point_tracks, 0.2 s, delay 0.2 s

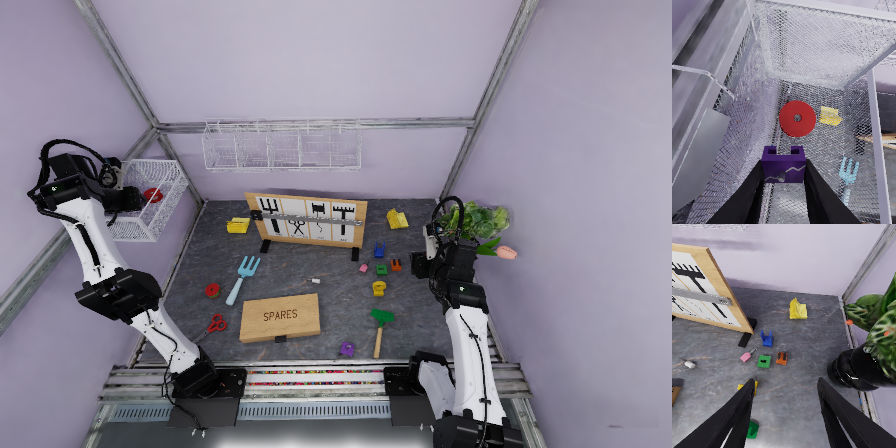R 253 88 767, -12 -26 96, 99 -11 9, 62. L -602 -68 777, -12 -4 99, 98 -14 12, 38. Camera 886, -1 -63 -77
0: (441.7, 271.0, 0.652)
1: (407.8, 255.2, 0.763)
2: (434.2, 251.7, 0.771)
10: (106.1, 199.4, 0.658)
11: (146.6, 200.4, 0.780)
12: (126.0, 202.8, 0.773)

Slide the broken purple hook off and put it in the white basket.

0: (441.8, 271.0, 0.652)
1: (407.8, 255.2, 0.763)
2: (434.2, 251.7, 0.771)
10: (106.9, 199.7, 0.658)
11: (146.8, 200.5, 0.781)
12: (127.4, 202.9, 0.774)
